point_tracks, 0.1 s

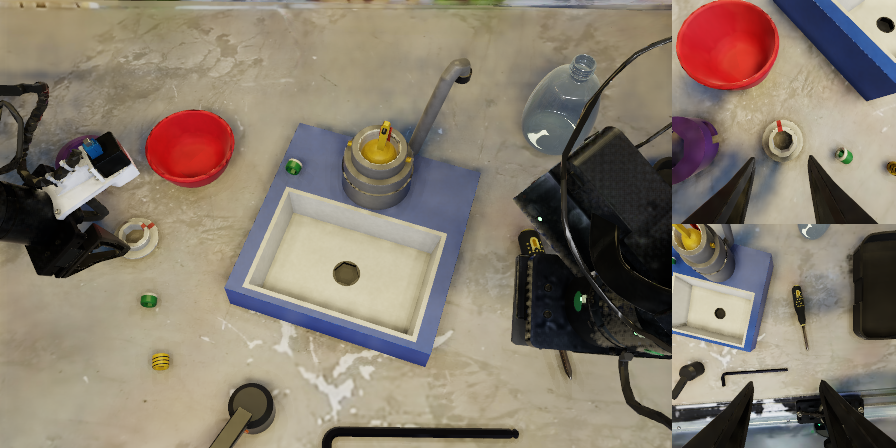R 187 69 533, 2 15 99, 100 7 -3, 65. L -257 8 734, 49 15 86, 52 74 -42, 53. Camera 696, 0 -48 -88
0: (626.4, 304.3, 0.414)
1: (511.9, 304.7, 0.534)
2: (616.8, 312.8, 0.531)
10: (10.8, 213.4, 0.631)
11: (120.7, 255.5, 0.718)
12: (96.3, 207.2, 0.750)

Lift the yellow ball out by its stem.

0: (627.1, 304.2, 0.412)
1: (512.9, 304.2, 0.533)
2: (619.9, 312.6, 0.529)
10: (27.8, 207.8, 0.603)
11: (141.7, 245.2, 0.694)
12: (111.3, 195.6, 0.722)
